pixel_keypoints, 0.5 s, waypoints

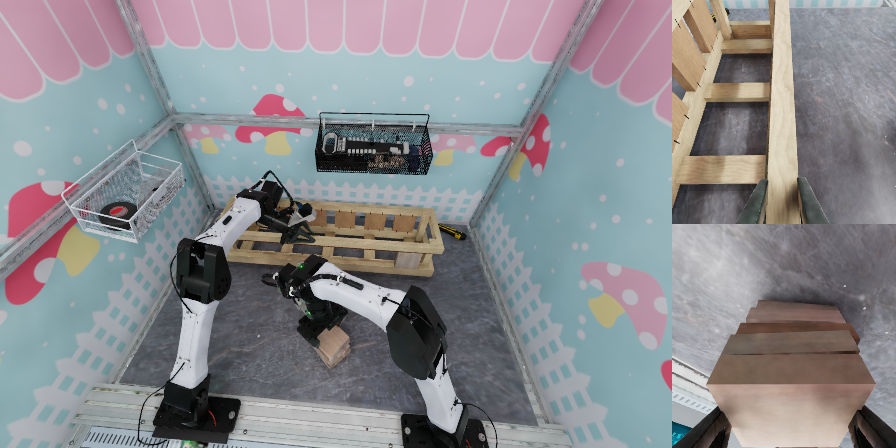R -26 297 723, 13 78 61, 69 -51 51, 76. L -79 44 861, 83 43 34, -9 71 -70, 19. Camera 824, 1 -70 -72

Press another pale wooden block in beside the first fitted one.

R486617451481659496498638462 L442496500475524508477517492
